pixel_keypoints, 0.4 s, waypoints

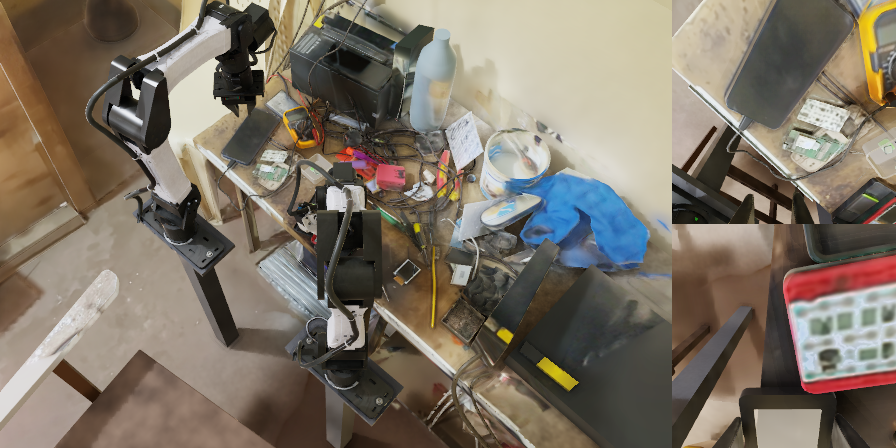R 9 73 1335, -2 50 87, 61 -68 41, 47. L -197 -239 1354, -1 50 87, 100 -6 4, 18. Camera 1211, 1 -50 -87

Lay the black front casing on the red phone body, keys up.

R501522495498583495505545496 L401273500416332500401333500
